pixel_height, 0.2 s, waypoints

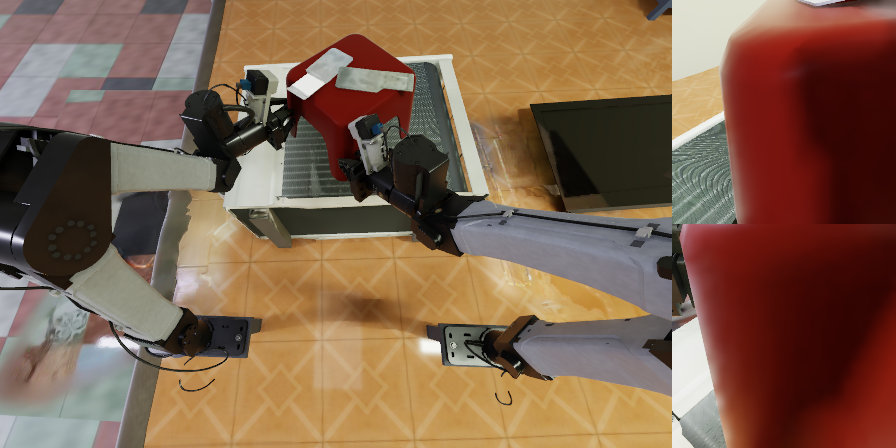R 15 412 296, -63 33 70, 76 7 65, 30. L -103 398 424, 73 9 67, 67 8 -74, 32. Camera 890, -2 94 34, 100 2 0

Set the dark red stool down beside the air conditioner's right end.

R345155484500501501470 L294110487499500500468
